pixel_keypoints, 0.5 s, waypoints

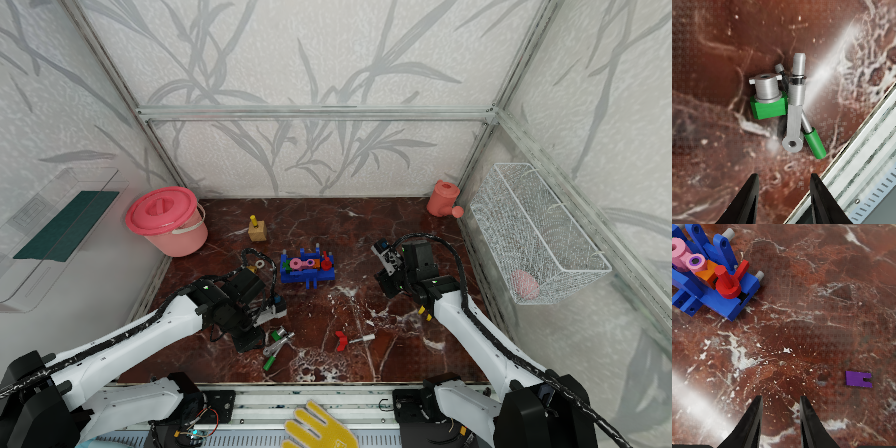R 132 147 747, -39 5 92, 82 -45 37, 28. L -206 307 680, 23 67 71, 56 50 -66, 33. Camera 797, 0 -64 -77

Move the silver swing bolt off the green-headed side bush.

R571584500540580502550570498 L400643537426687514422668513
